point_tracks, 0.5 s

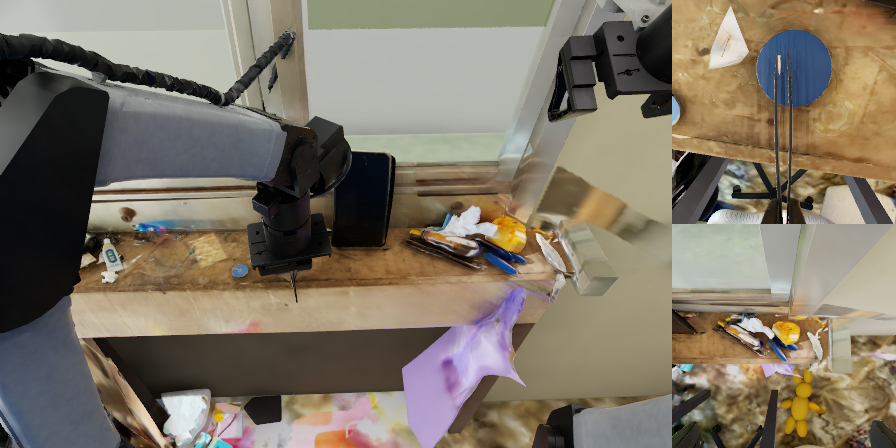R 267 -114 423, 0 24 97, 100 -4 1, 93. L -63 69 611, -3 59 81, 98 -16 15, 7. Camera 539, 0 -68 -73
0: (706.4, 25.1, 0.307)
1: (547.9, 111.5, 0.423)
2: (660.9, 107.0, 0.424)
10: (287.1, 222.9, 0.514)
11: (301.4, 270.8, 0.613)
12: (282.7, 274.0, 0.609)

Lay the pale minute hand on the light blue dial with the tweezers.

0: (706.4, 25.0, 0.307)
1: (547.8, 111.5, 0.423)
2: (660.7, 107.0, 0.424)
10: (289.3, 223.3, 0.518)
11: (303.0, 270.3, 0.617)
12: (284.3, 274.5, 0.612)
